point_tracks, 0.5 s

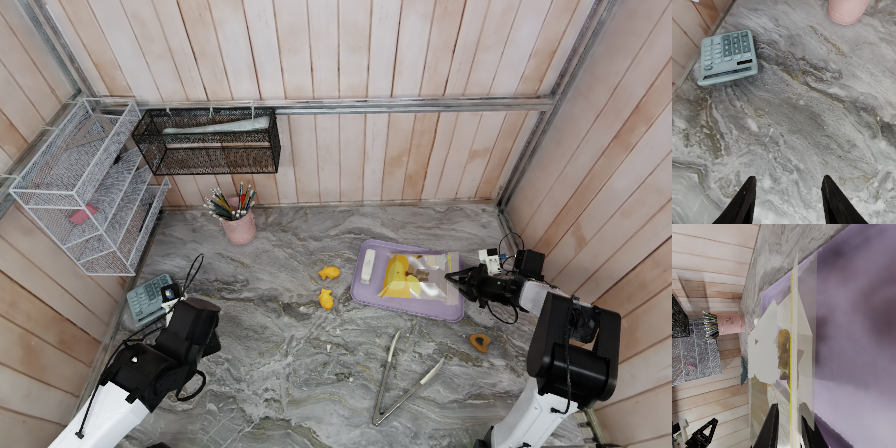R 297 142 927, -72 -11 69, 42 72 56, 15. L -293 223 748, -24 0 97, 92 -31 23, 48. Camera 894, -2 -64 -77
0: (498.8, 290.0, 0.844)
1: (449.3, 274.7, 0.917)
2: (452.6, 283.2, 0.937)
10: (185.6, 350.9, 0.632)
11: (211.7, 325.1, 0.756)
12: (178.7, 337.3, 0.741)

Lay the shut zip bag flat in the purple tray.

0: (496.5, 290.3, 0.865)
1: (448.9, 273.4, 0.937)
2: (451.6, 279.9, 0.956)
10: (185.6, 351.0, 0.632)
11: (211.7, 325.1, 0.756)
12: (178.7, 337.3, 0.741)
